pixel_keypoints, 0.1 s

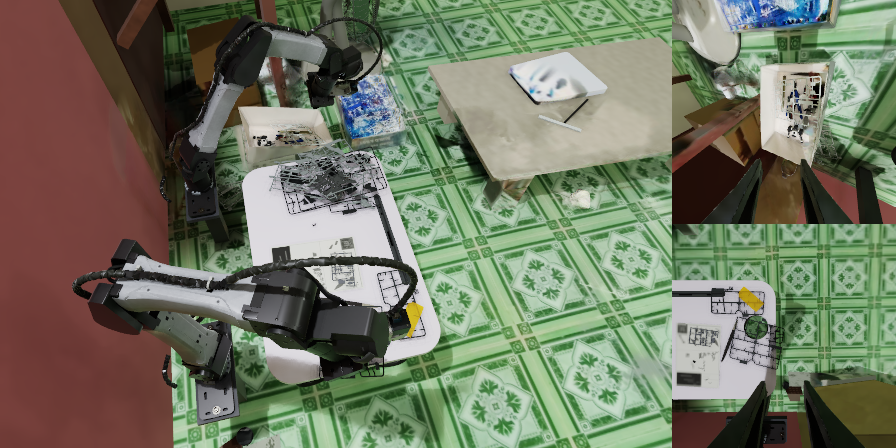R 34 214 727, 39 42 82, 23 82 -52, 39. L -66 -380 1338, -26 12 96, 18 98 -8, 40. Camera 1223, 0 -53 -85

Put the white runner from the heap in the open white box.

R491669500516663502525720498 L488292503482334502477301503
